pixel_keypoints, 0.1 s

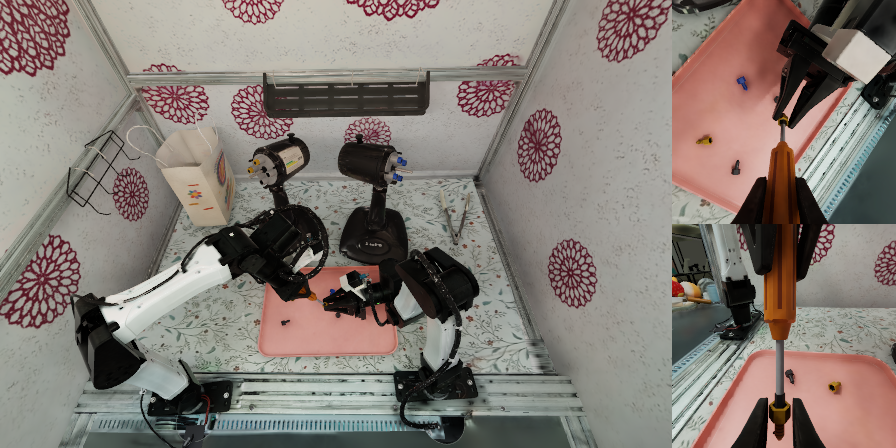R -18 210 840, -98 20 -5, -18 -74 65, 16. L -78 159 765, 47 52 72, 59 42 -69, 20. Camera 894, -3 -61 -79

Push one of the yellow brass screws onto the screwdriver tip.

R537605500494632494492606506 L437568500470603509465596492
